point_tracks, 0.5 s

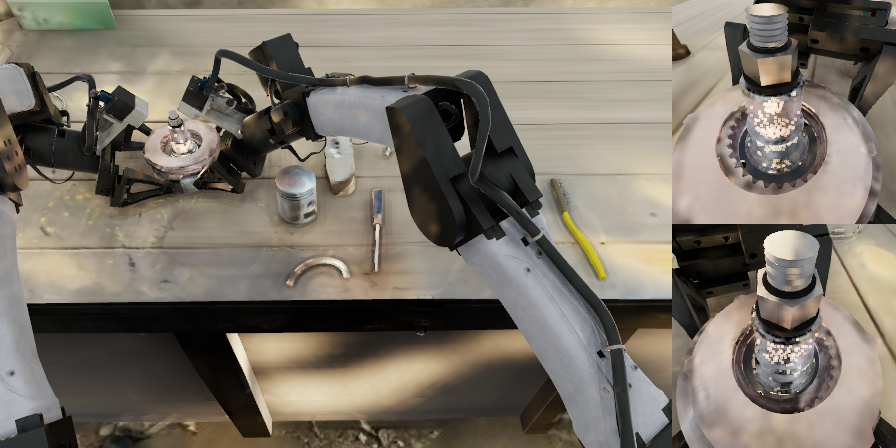R -189 -97 776, -82 27 50, 11 -79 61, 92. L -258 -88 774, 88 11 46, 23 76 -62, 92. Camera 568, 0 -63 -78
0: (270.6, 130.6, 0.717)
1: (199.7, 187.2, 0.742)
2: (218.8, 134.1, 0.810)
10: (74.6, 150.8, 0.719)
11: (164.7, 191.9, 0.740)
12: (163.1, 140.6, 0.809)

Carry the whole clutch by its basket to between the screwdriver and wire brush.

0: (257.4, 144.7, 0.713)
1: (181.3, 200.1, 0.723)
2: (198.9, 147.1, 0.796)
10: (92.9, 155.9, 0.729)
11: (181.7, 190.8, 0.736)
12: (181.0, 140.8, 0.808)
